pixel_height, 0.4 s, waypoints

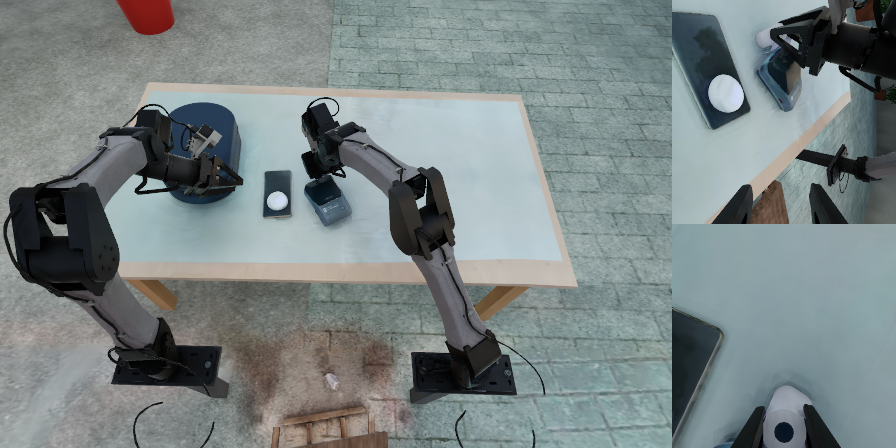R -28 785 636, -20 88 44, 89 -2 45, 27. L -213 674 496, 81 57 15, 59 -78 -20, 40. Camera 843, 2 86 51, 100 -2 0

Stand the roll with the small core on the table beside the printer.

R319167058500500500521 L233184168500500500499
